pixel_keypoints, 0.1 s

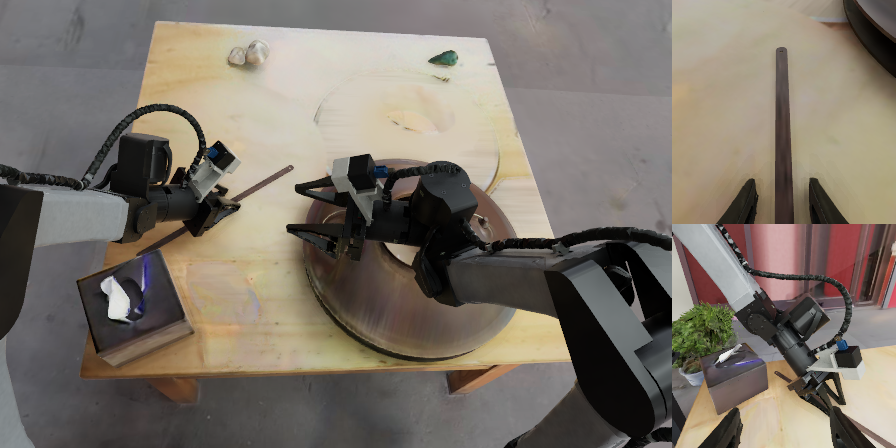R -48 -20 614, -99 -14 2, 13 -85 51, 60. L -189 -42 808, 55 -9 83, 63 70 -34, 37. Camera 704, 9 -50 -86

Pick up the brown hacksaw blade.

R554496500459515502469443498 L335474506399486507384456506
